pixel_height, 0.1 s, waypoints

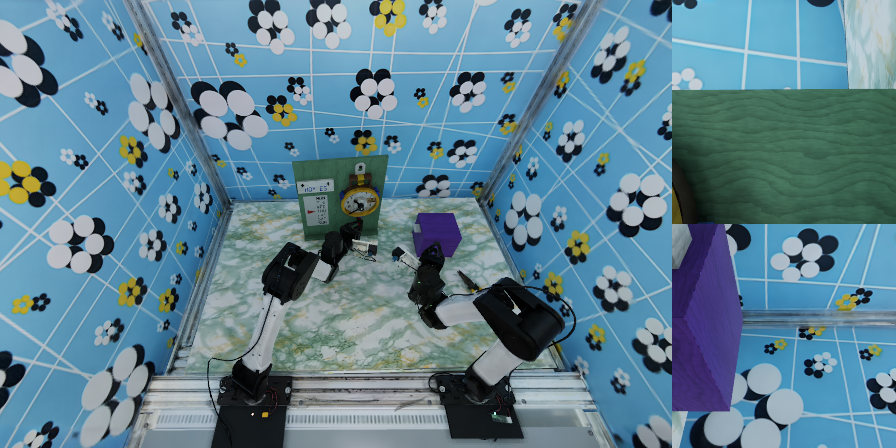R 304 721 493, 46 0 89, 1 -100 0, 28. L 77 796 655, 57 2 82, -1 100 -2, 29. Camera 893, -1 77 64, 100 2 0

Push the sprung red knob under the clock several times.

R435248171500501501501 L358231064491501505499
